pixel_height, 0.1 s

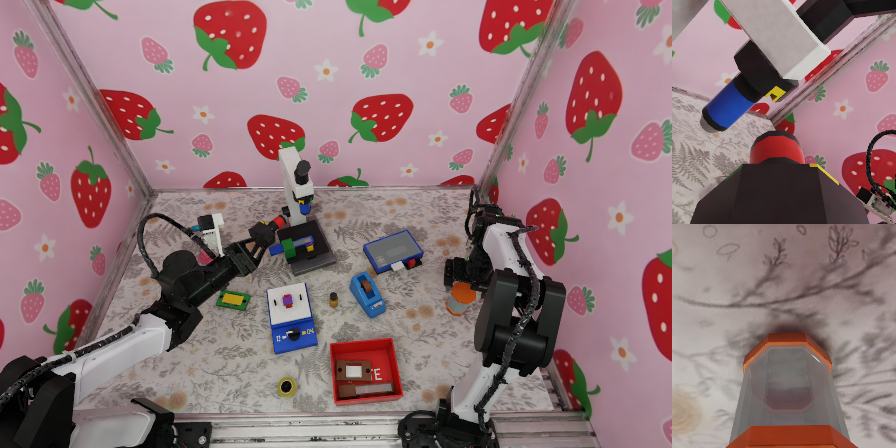R 319 793 446, 0 100 -1, 97 0 -24, 83. L -170 628 480, 67 1 74, 52 -72 -46, 56. Camera 884, 0 77 64, 100 1 0

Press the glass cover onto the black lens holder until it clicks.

R463293078501499501501 L261241256500500500459
